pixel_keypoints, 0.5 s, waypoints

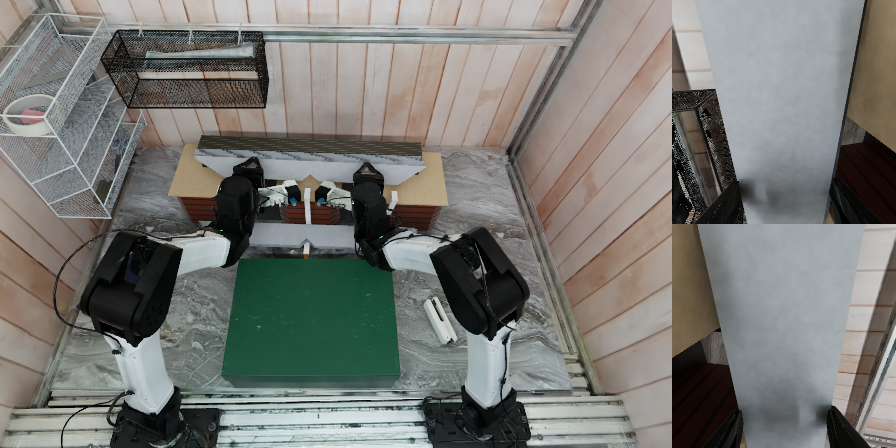R 71 -111 960, 3 -71 71, 4 -71 -71, 59. L -190 -123 963, 5 -70 71, -4 71 71, 59. Camera 898, 1 -56 -83

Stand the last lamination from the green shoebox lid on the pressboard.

R530481519528443510530411517 L411475517422440510419406516
